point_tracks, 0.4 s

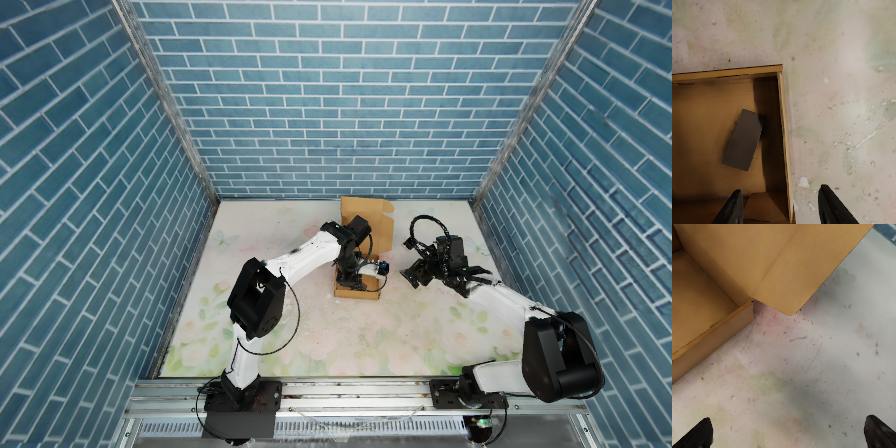R 252 130 908, -36 0 93, 73 -62 28, 91. L 64 178 863, 29 63 72, -13 77 -62, 45. Camera 888, 1 -64 -77
0: (438.1, 269.1, 0.796)
1: (401.2, 274.9, 0.892)
2: (423.1, 252.4, 0.923)
10: (346.2, 260.6, 0.776)
11: (355.6, 290.5, 0.843)
12: (357.3, 271.8, 0.883)

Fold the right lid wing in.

0: (440.5, 254.4, 0.820)
1: (400.6, 259.6, 0.904)
2: (416.3, 231.1, 0.927)
10: (345.3, 262.8, 0.785)
11: (352.1, 294.2, 0.847)
12: (353.0, 276.3, 0.890)
